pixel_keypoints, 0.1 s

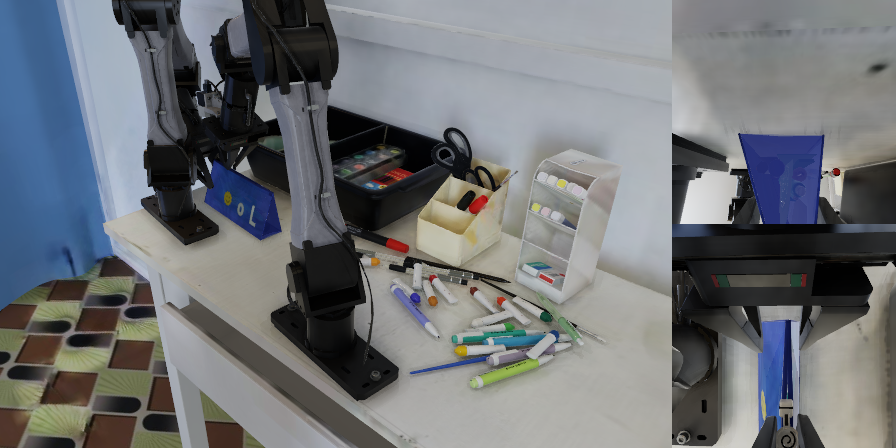R -198 -118 1068, -24 68 69, 75 -32 57, 14. L -236 -87 1126, 46 89 -8, 74 -33 59, 34. Camera 530, 0 -87 -50

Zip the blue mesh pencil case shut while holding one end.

R404326500385394510397388507 L356356500391430498371439502
